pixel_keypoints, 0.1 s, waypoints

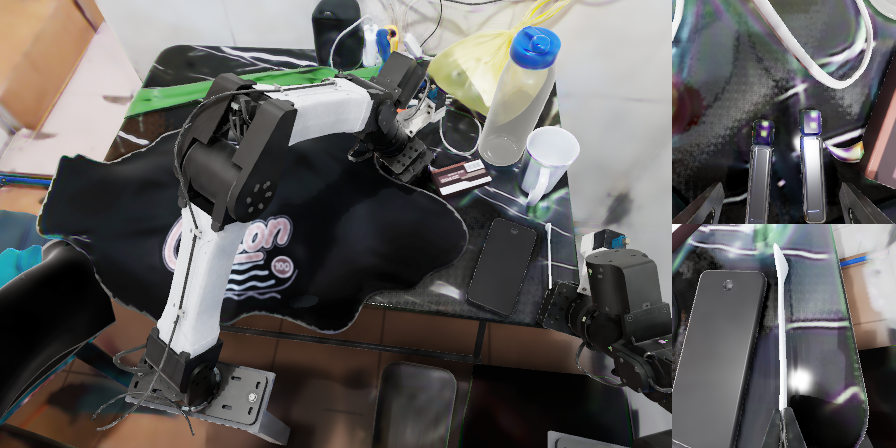R 327 108 713, -4 -13 99, 95 31 8, 3. L 129 -119 875, 40 22 89, 61 66 -44, 81. Camera 727, -9 -50 -86

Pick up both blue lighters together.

R761650507708610506719615506 L549374506587438504549387507
